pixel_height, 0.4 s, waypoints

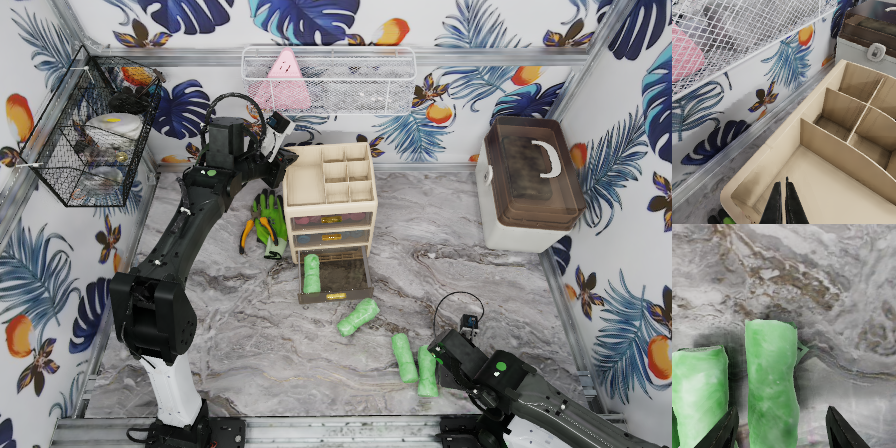R 276 895 221, 9 93 36, 99 -3 -16, 59. L -93 649 615, 64 44 63, 69 4 -72, 5. Camera 944, 1 83 56, 100 -1 0

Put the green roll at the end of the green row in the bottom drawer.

R450366018502498502501 L291166270490499502501
